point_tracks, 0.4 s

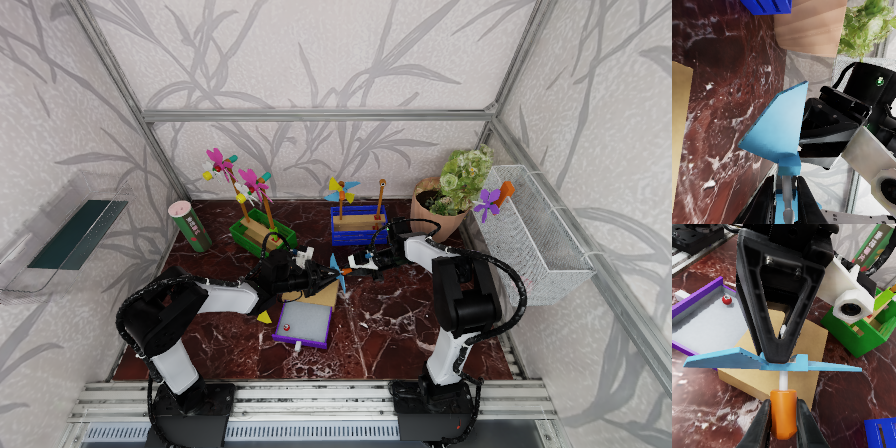R 41 140 858, -89 33 33, -20 -91 36, 17. L -5 150 838, 91 -5 40, 25 -70 -67, 14. Camera 878, 0 -65 -76
0: (387.6, 259.0, 0.819)
1: (351.1, 276.7, 0.851)
2: (348.3, 264.7, 0.865)
10: (294.3, 280.8, 0.790)
11: (335.7, 272.0, 0.827)
12: (332.9, 278.6, 0.849)

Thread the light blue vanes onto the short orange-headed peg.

0: (387.6, 259.0, 0.819)
1: (350.4, 273.8, 0.854)
2: (348.9, 267.4, 0.862)
10: (297.9, 280.8, 0.794)
11: (339.6, 270.4, 0.826)
12: (335.6, 279.8, 0.858)
